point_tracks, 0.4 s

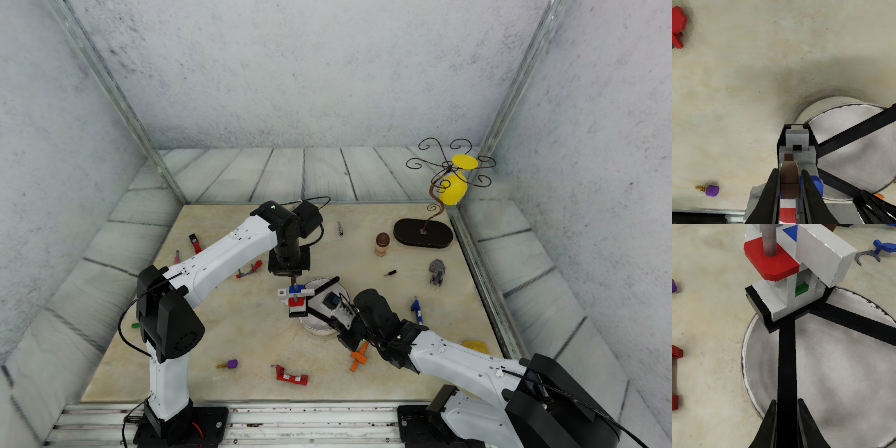R -8 262 709, -68 13 72, 49 -66 58, 15. L -119 136 729, -3 58 81, 100 -4 6, 12. Camera 792, 0 -66 -75
0: (367.2, 328.4, 0.622)
1: (329.9, 327.3, 0.698)
2: (336.3, 316.0, 0.719)
10: (287.8, 251.6, 0.631)
11: (298.8, 272.8, 0.730)
12: (287.2, 273.4, 0.728)

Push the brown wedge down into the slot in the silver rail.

0: (367.3, 328.5, 0.622)
1: (331.4, 324.9, 0.703)
2: (335.0, 318.4, 0.714)
10: (289.9, 250.5, 0.629)
11: (299.3, 271.4, 0.728)
12: (292.1, 271.7, 0.728)
